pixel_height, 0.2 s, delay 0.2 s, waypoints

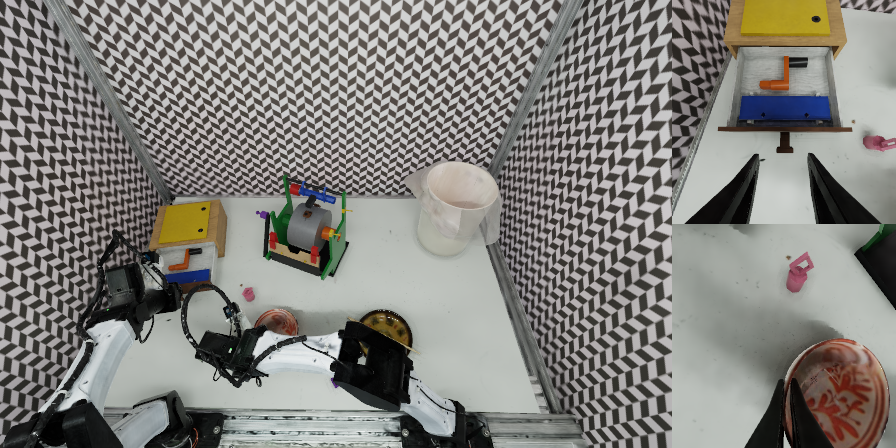R -212 831 301, -13 82 56, 85 -20 49, 6. L -445 770 400, -10 76 64, 99 0 15, 50. Camera 887, -1 78 63, 100 1 0

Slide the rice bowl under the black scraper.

R263309076504501501494 L169293117500500500501
